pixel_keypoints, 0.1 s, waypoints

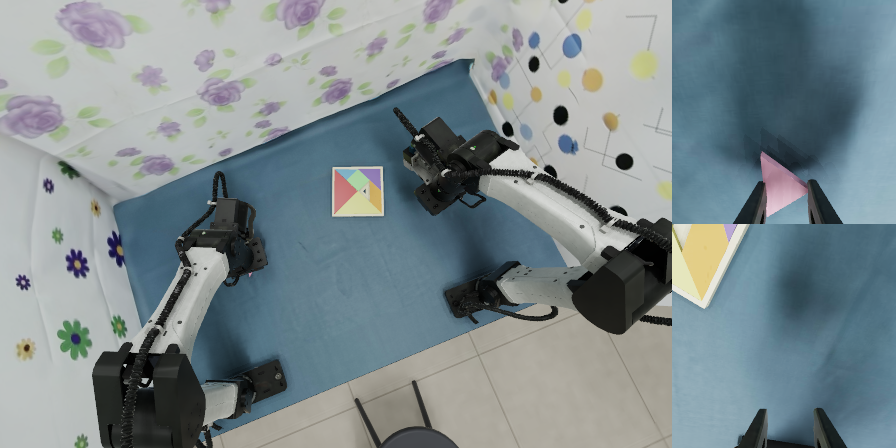R 218 -54 727, 1 20 98, 81 -58 11, 30. L -207 94 777, -1 23 97, 94 -32 8, 27. Camera 807, 0 -19 -98

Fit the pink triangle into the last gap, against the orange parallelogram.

R613439501587473502602456500 L441536473458548475441545481
